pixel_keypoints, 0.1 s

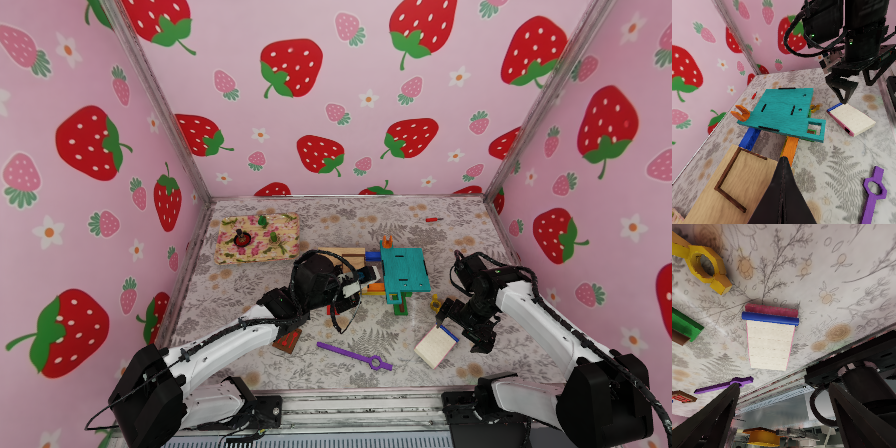R 316 295 780, -14 73 67, 76 51 -40, 93. L 73 147 741, 80 -7 60, 32 89 -33, 0. Camera 893, 0 -63 -78

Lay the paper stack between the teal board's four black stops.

R634630522593645516633695506 L490602500
